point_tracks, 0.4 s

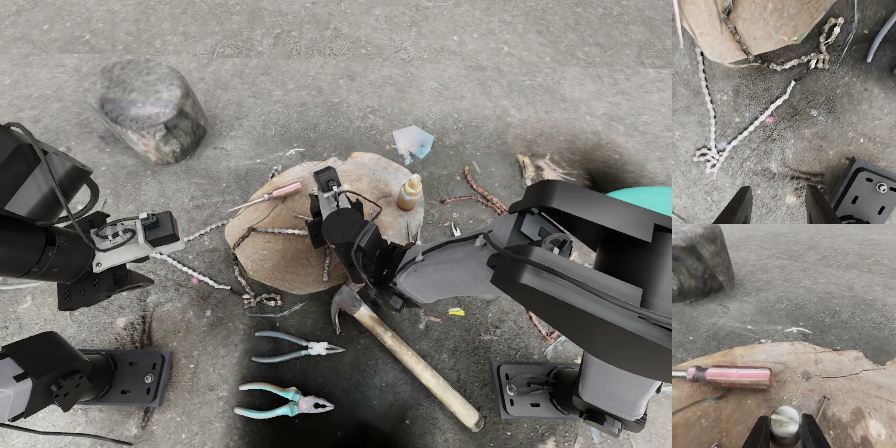R -33 -52 581, -42 -64 64, 90 -40 19, 21. L -273 65 429, 21 28 94, 35 87 -34, 36. Camera 808, 0 -40 -92
0: (346.5, 239.0, 0.504)
1: (308.7, 200.9, 0.577)
2: (328.2, 192.7, 0.585)
10: (49.0, 253.8, 0.317)
11: (144.7, 288.8, 0.420)
12: (139.5, 252.2, 0.439)

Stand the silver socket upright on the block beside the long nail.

0: (345.8, 242.5, 0.517)
1: (314.4, 204.3, 0.595)
2: (323.6, 200.2, 0.599)
10: (48.9, 253.8, 0.317)
11: (144.7, 288.7, 0.420)
12: (139.6, 252.2, 0.439)
